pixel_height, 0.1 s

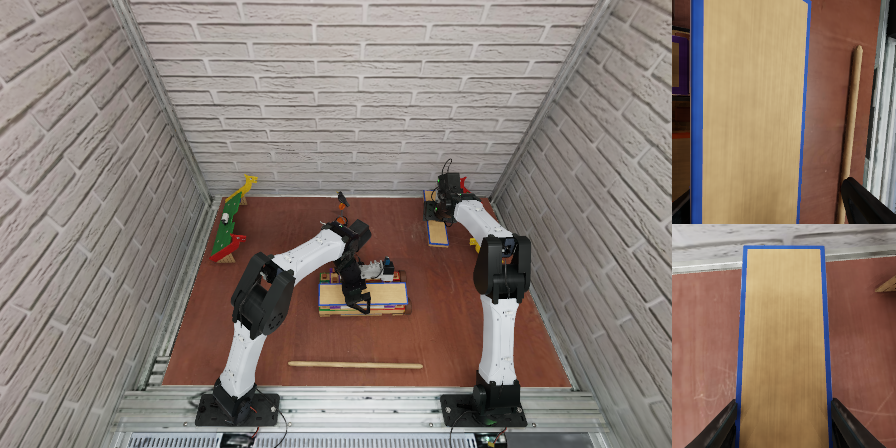R 358 815 709, 7 83 56, 99 -1 -10, 63. L 82 805 383, 39 87 -30, 3 -34 -94, 88. Camera 903, 0 78 63, 100 0 0

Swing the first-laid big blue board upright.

R435215088500500500459 L366303128497501497501
